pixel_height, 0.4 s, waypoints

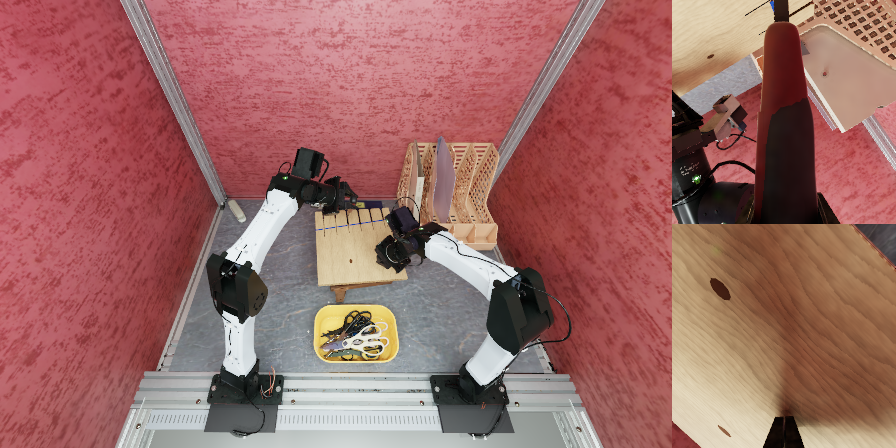R 142 751 459, -36 90 24, 61 43 -67, 0. L 55 572 550, 81 53 26, 5 -49 87, 31. Camera 885, 0 77 63, 100 0 0

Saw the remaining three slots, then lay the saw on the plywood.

R380264123495501498500 L355202337500500499469
